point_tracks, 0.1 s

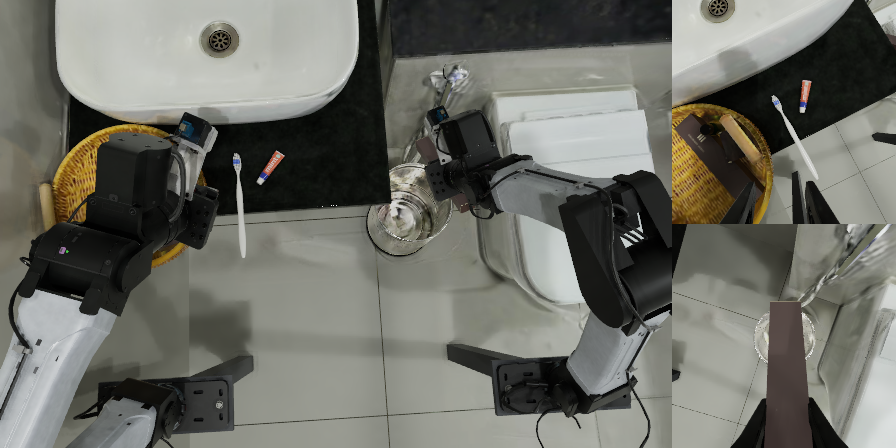R 197 -100 943, -11 -17 98, 93 -37 4, 27. L -182 -44 677, 14 -32 94, 92 39 -1, 37. Camera 837, 0 -18 -98
0: (466.4, 174.7, 0.825)
1: (431.0, 174.6, 0.942)
2: (454.5, 165.1, 0.944)
10: (155.8, 219.1, 0.565)
11: (218.4, 199.4, 0.677)
12: (179.0, 182.6, 0.678)

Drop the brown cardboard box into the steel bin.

0: (459.3, 175.1, 0.866)
1: (426.4, 178.7, 0.982)
2: (447.9, 169.7, 0.985)
10: (172.7, 214.3, 0.583)
11: (231.3, 195.2, 0.695)
12: (194.2, 177.6, 0.695)
